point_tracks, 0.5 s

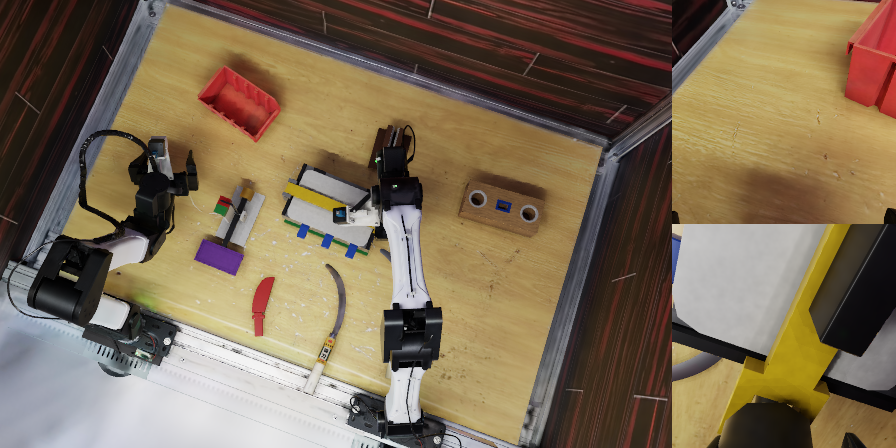R 112 -5 1381, 3 19 98, -1 -98 19, 54. L -369 -149 1458, -3 -78 63, 100 2 6, 94. Camera 1469, 0 -21 -98
0: (393.1, 209.5, 1.263)
1: (390.2, 239.3, 1.374)
2: (389.4, 204.3, 1.388)
10: (160.6, 197.0, 1.382)
11: (194.4, 156.7, 1.461)
12: (142.0, 155.5, 1.454)

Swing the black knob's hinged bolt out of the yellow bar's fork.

0: (392.9, 211.3, 1.263)
1: (377.6, 238.5, 1.375)
2: (399.1, 210.2, 1.387)
